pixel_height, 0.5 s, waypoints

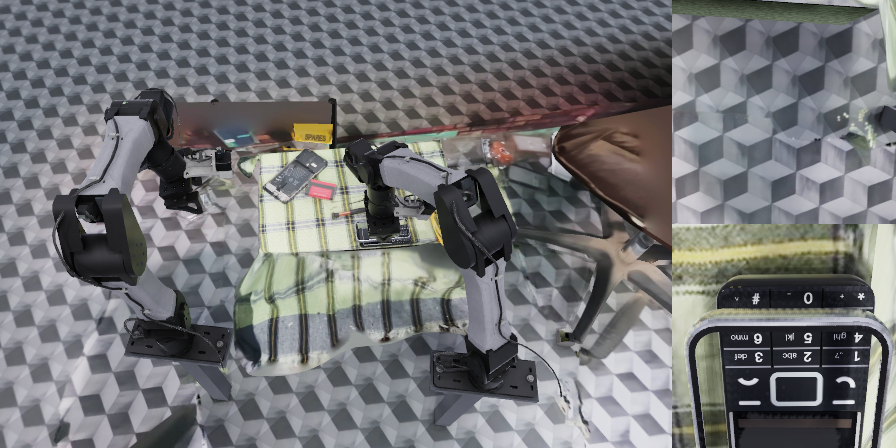R 104 975 576, 10 100 2, 9 1 -100, 52. L -289 855 585, 27 96 3, 15 -1 -99, 70. Camera 1015, 0 86 52, 100 0 0

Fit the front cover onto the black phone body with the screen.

R383230038498500499496 L198195160500500500501
